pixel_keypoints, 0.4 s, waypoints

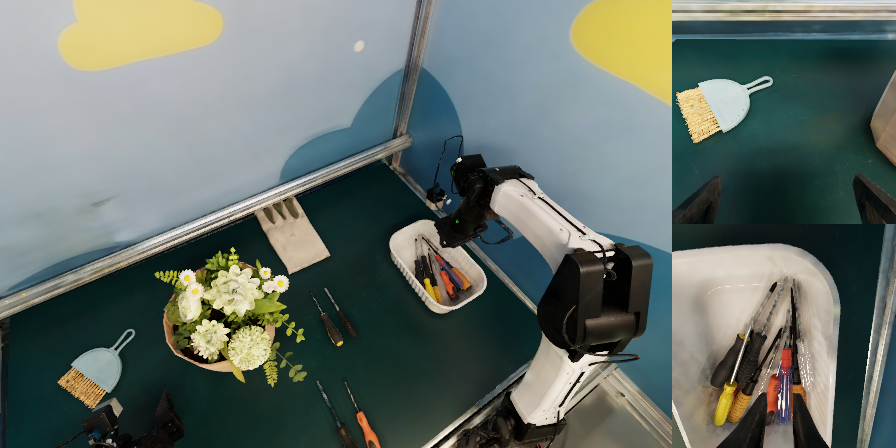R 276 44 772, -6 48 87, 90 -35 26, 21. L -371 354 589, -40 -41 82, 89 -38 24, 92. Camera 762, 1 -58 -82

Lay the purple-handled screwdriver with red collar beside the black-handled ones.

R619521599597554589607547585 L297871500
